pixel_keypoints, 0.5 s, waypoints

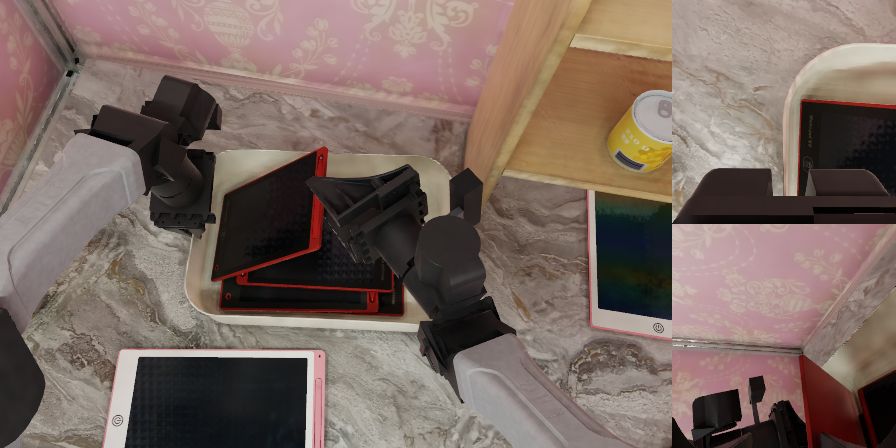R -18 -30 669, -53 -70 48, 19 45 87, 58. L -194 13 776, 0 20 98, 100 4 -1, 2. Camera 775, 1 -42 -91

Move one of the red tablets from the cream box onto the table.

R548570489484433489498481490 L336487500368515500355514500
